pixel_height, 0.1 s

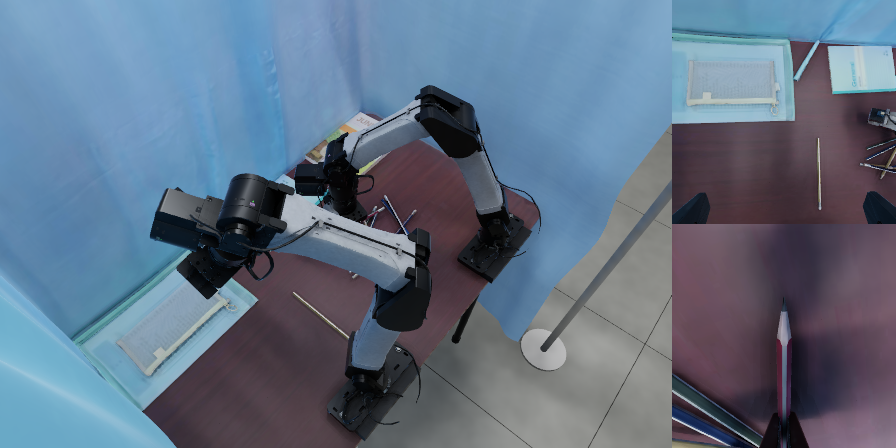R 16 986 737, 9 99 5, -50 0 87, 6. L -190 668 443, -30 85 43, 66 -14 74, 95. Camera 1005, -1 80 60, 100 1 0

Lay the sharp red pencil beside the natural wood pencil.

R348224028500500500494 L224256336500500500500
